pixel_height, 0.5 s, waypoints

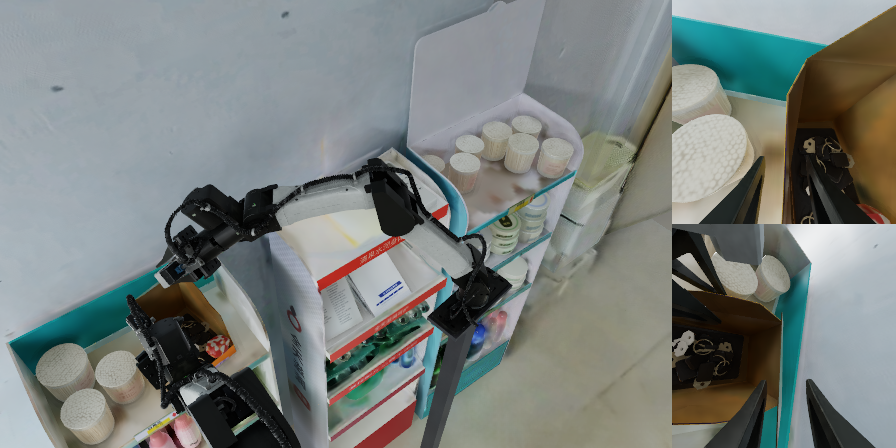R -337 915 725, -79 59 -15, -58 -66 47, 40. L -359 1004 608, -56 53 64, 70 -11 71, 41. Camera 1097, 0 73 68, 100 0 0

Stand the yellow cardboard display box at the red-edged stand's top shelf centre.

R169273179501501500499 L155342098501502502499
